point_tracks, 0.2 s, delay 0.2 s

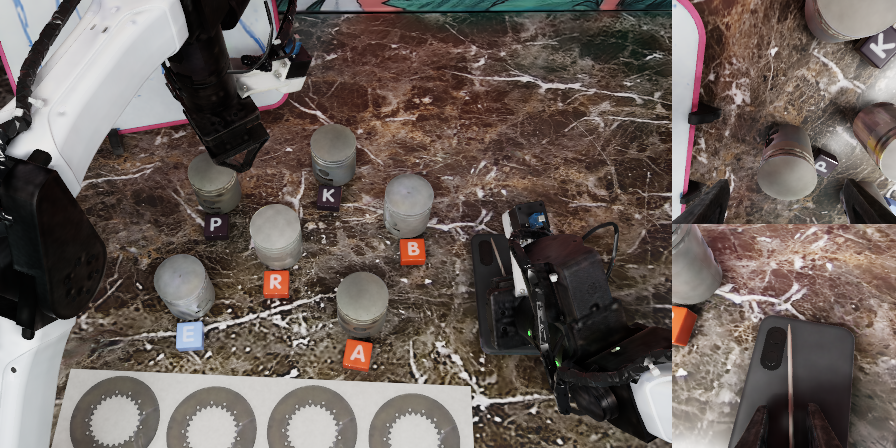R 200 72 740, -12 -23 97, 98 -18 8, 24. L -129 -100 749, 3 43 90, 52 76 -38, 78. Camera 713, -2 -48 -88
0: (555.3, 325.6, 0.624)
1: (489.8, 289.7, 0.738)
2: (526.6, 282.7, 0.742)
10: (203.7, 72.4, 0.641)
11: (245.7, 168.8, 0.730)
12: (207.4, 109.3, 0.768)

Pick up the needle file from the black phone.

0: (556.1, 329.3, 0.626)
1: (501.5, 293.7, 0.742)
2: (518.0, 290.4, 0.744)
10: (194.9, 77.8, 0.643)
11: (237.2, 174.7, 0.731)
12: (199.1, 116.3, 0.770)
